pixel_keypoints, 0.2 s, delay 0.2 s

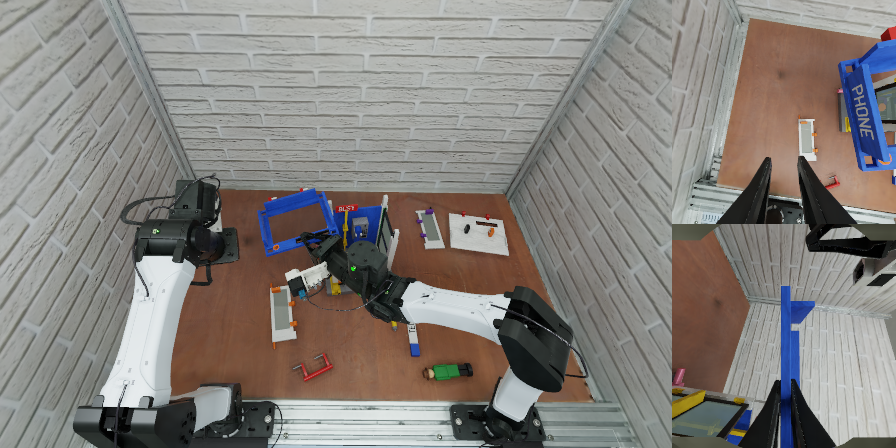R -67 34 761, -71 -50 49, -12 -61 -79, 8. L -248 56 722, -7 14 99, 99 -12 9, 26. Camera 897, 1 -62 -78

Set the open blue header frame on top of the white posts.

R521561492484518489483511497 L353562469385556475363560475
